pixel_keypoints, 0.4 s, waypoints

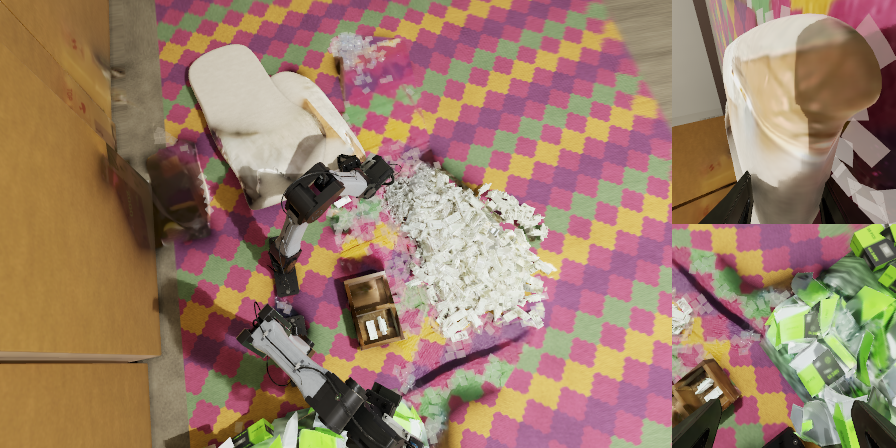R 105 437 885, 43 48 76, -46 85 -28, 92. L 19 -210 1378, -43 -58 69, 20 69 70, 46. Camera 1292, 0 -32 -95

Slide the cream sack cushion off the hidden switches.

R527788500 L525435501509411491508402510
